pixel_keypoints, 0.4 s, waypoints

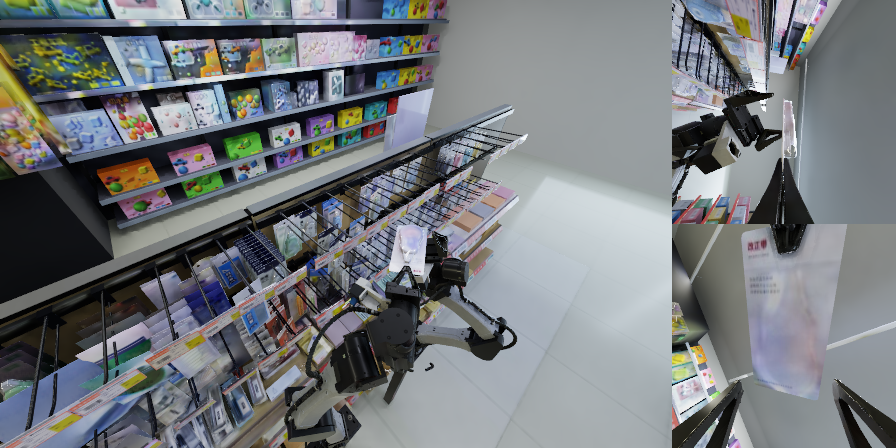R 208 33 640, -50 -57 -65, 83 -10 -55, 92. L 159 106 549, 28 -70 65, -21 -71 -67, 2. Camera 1082, 0 -77 -64

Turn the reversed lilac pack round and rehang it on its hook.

R588555511552547496597539486 L557644516567568518562570510
